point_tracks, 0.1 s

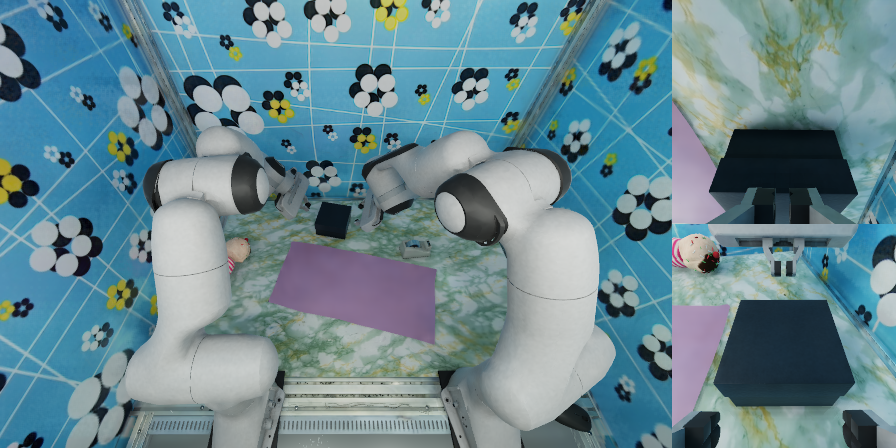R 89 -38 1038, -64 36 67, 22 -76 62, 69. L -112 -69 1074, 66 58 48, 21 -75 63, 7. Camera 881, -1 -63 -77
0: (383.8, 200.6, 0.957)
1: (357.6, 222.9, 1.010)
2: (361.5, 205.5, 1.065)
10: (284.3, 186.3, 1.017)
11: (308.2, 203.8, 1.083)
12: (306.2, 208.8, 1.066)

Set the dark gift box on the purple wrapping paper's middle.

0: (383.8, 201.1, 0.962)
1: (357.5, 223.3, 1.014)
2: (361.4, 205.8, 1.070)
10: (284.3, 186.3, 1.017)
11: (308.3, 203.7, 1.083)
12: (306.2, 208.9, 1.065)
